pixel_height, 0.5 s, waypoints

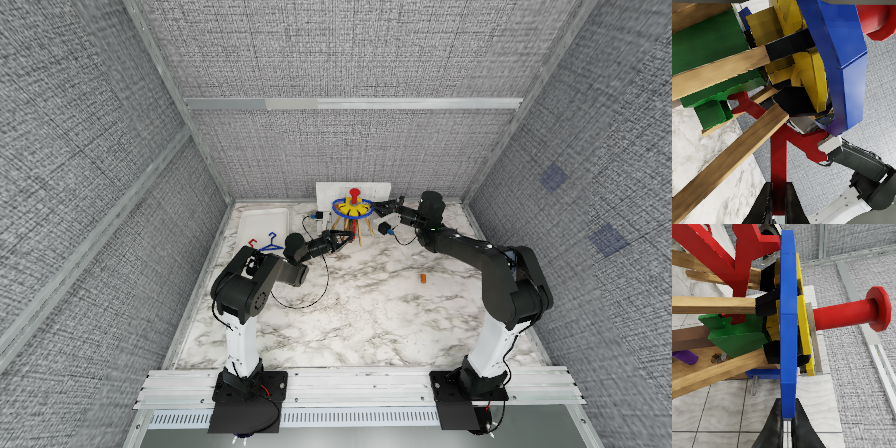R 132 555 543, -86 9 50, 1 -98 19, 7. L 50 592 445, 94 -16 31, -2 -92 -39, 10. Camera 796, 0 77 64, 100 0 0

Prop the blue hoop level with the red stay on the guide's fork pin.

R374206241500500500493 L351236201502501501490
